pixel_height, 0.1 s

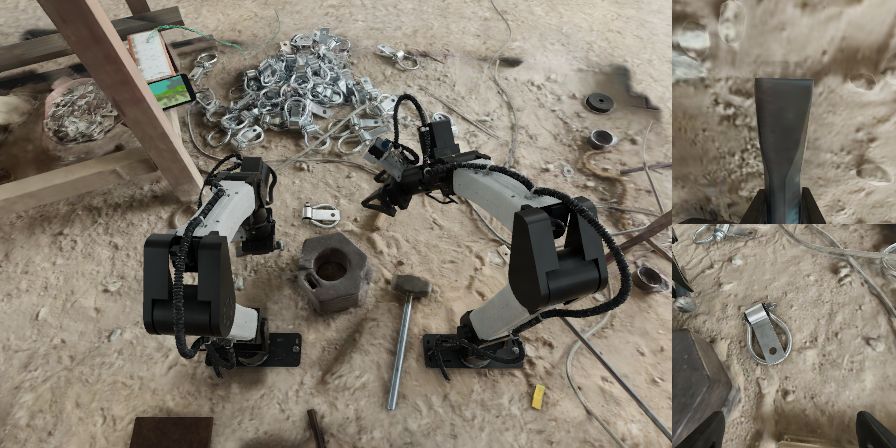R 77 679 499, -74 63 23, 39 13 91, 81. L -173 763 402, 0 100 5, -11 -5 99, 20. Camera 816, -1 86 52, 100 1 0

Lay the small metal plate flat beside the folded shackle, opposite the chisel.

R401204125474541495494 L262233086504545503480
